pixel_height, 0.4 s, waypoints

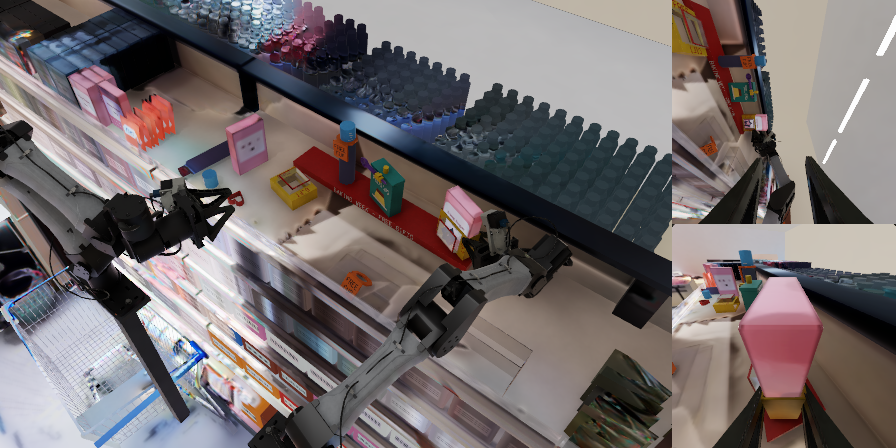R 309 931 765, -46 25 85, 88 -1 47, 36. L -210 743 704, 79 0 61, 0 -100 0, 45. Camera 1023, 0 75 66, 100 0 0

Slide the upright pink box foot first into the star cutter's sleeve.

R473240089499500500464 L227202280500500500501
